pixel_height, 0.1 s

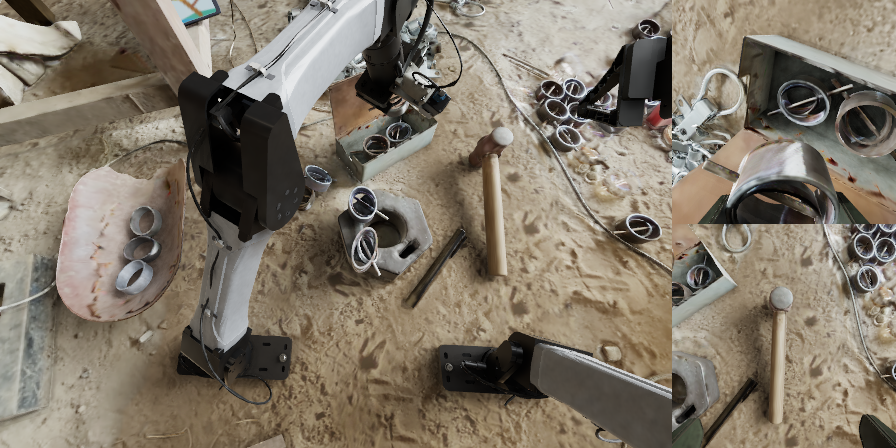R 309 235 228, 2 87 49, 100 -1 -2, 92. L 93 400 436, 28 91 32, -60 42 -68, 59. Camera 542, -4 92 39, 100 4 0

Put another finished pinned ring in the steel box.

R635106307500500500501 L398117087498518503459
